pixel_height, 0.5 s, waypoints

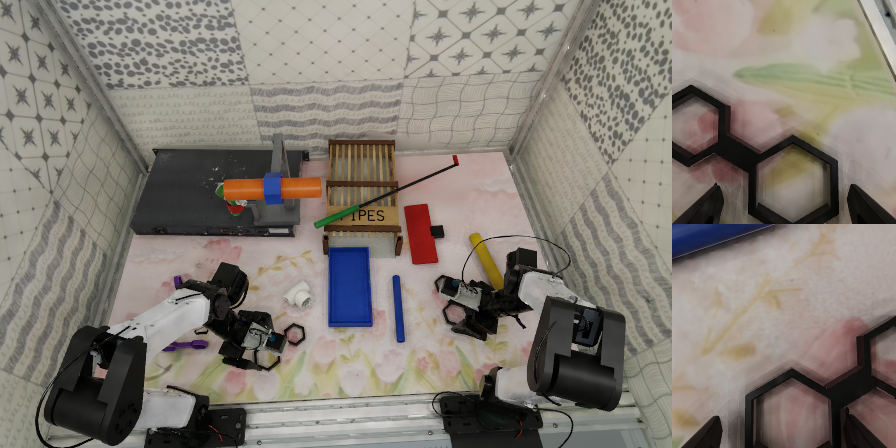R 273 909 361, -48 86 15, 34 3 94, 76. L -178 902 277, 46 87 -15, -34 2 -94, 77. Camera 928, -2 82 57, 100 2 0

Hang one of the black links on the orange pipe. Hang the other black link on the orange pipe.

R459313016502500499501 L264353017498501501501
